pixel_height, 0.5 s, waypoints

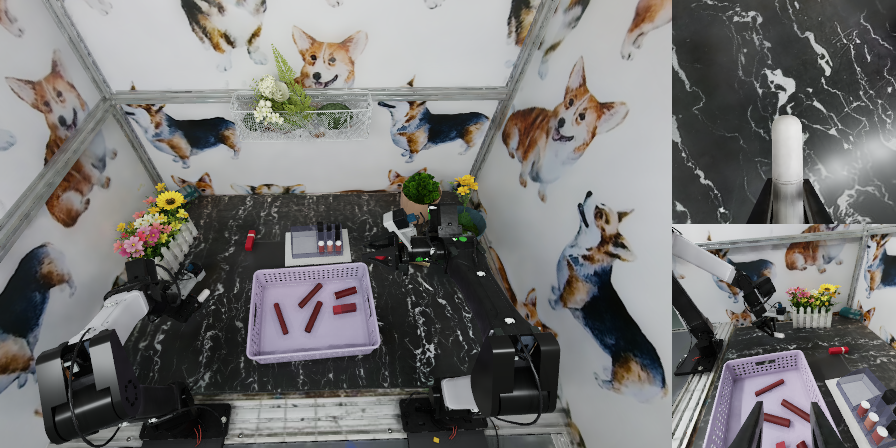R 73 598 417, -99 16 5, 6 5 100, 32. L -395 827 395, 21 89 41, 90 -1 -44, 20. Camera 889, 0 77 64, 100 0 0

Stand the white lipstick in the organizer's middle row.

R367251292500500500499 L194311068505505499487
